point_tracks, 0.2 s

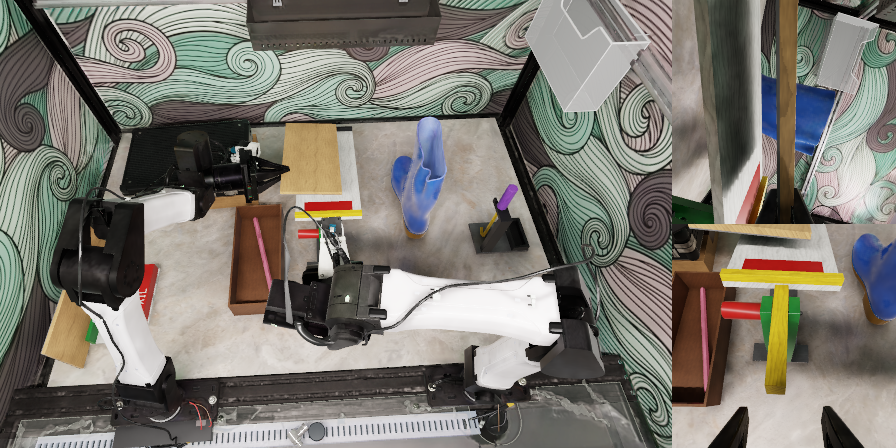R -3 79 695, -4 -28 96, 100 -8 2, 45. L -111 -112 849, 97 -14 21, 5 -72 -69, 8. Camera 853, -1 -52 -85
0: (337.6, 300.8, 0.580)
1: (316.0, 270.5, 0.695)
2: (353.1, 267.6, 0.696)
10: (226.3, 178.1, 0.824)
11: (283.6, 166.4, 0.839)
12: (284.2, 176.9, 0.859)

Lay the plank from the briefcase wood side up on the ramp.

0: (337.6, 300.9, 0.580)
1: (315.9, 270.5, 0.694)
2: (353.1, 267.6, 0.696)
10: (227.1, 178.3, 0.828)
11: (284.4, 168.8, 0.845)
12: (284.7, 176.4, 0.859)
